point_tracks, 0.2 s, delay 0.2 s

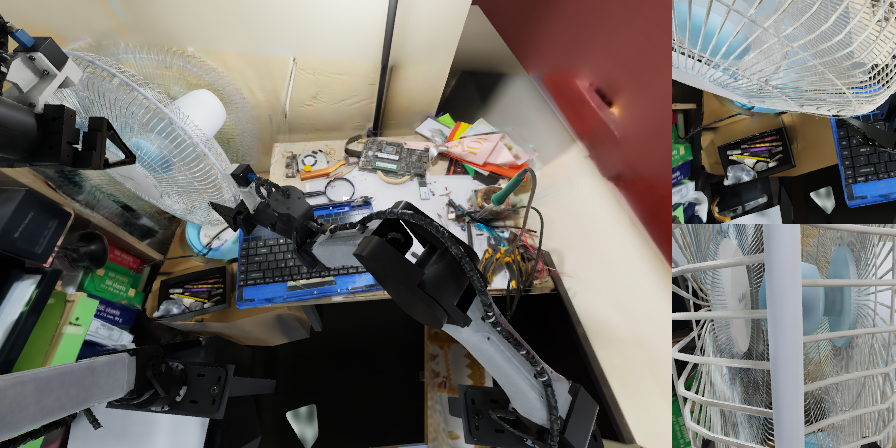R -234 -63 595, -89 -40 21, 45 -74 51, 69. L -334 -93 389, 7 6 100, 100 3 -7, 93. Camera 588, -4 -50 -86
0: (273.4, 216.5, 0.570)
1: (211.2, 209.1, 0.572)
2: (238.3, 180.4, 0.617)
10: (-20.6, 119.9, 0.270)
11: (133.4, 157.7, 0.385)
12: (56.8, 156.3, 0.393)

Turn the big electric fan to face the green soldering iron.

0: (290.9, 193.0, 0.599)
1: (233.7, 189.5, 0.600)
2: (243.5, 174.1, 0.627)
